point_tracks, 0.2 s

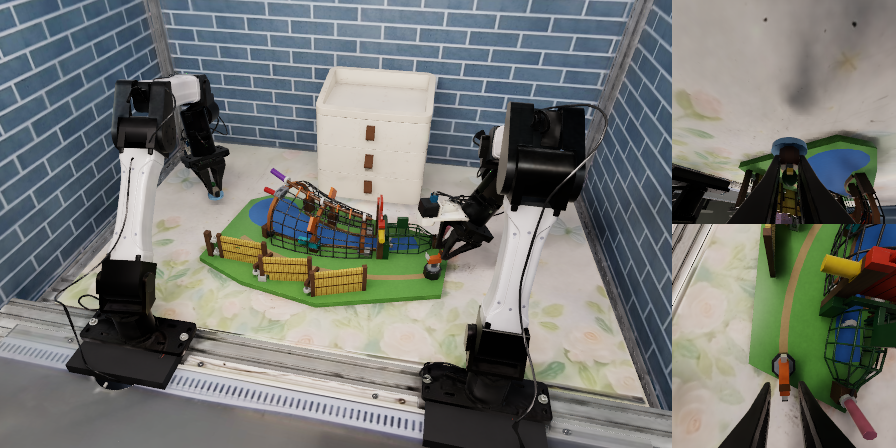R 220 51 943, -49 73 48, -18 -62 76, 28. L -301 -91 1149, 15 89 43, 79 -37 48, 19. Camera 704, 0 -79 -62
0: (482.4, 204.8, 0.886)
1: (448.8, 257.2, 0.925)
2: (440.3, 241.5, 0.962)
10: (200.7, 140.0, 1.096)
11: (221.5, 184.4, 1.158)
12: (206.8, 189.7, 1.139)

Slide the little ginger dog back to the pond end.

0: (480.9, 207.0, 0.892)
1: (448.4, 259.6, 0.929)
2: (439.6, 244.1, 0.966)
10: (200.7, 140.0, 1.096)
11: (217.9, 185.6, 1.153)
12: (210.4, 188.3, 1.144)
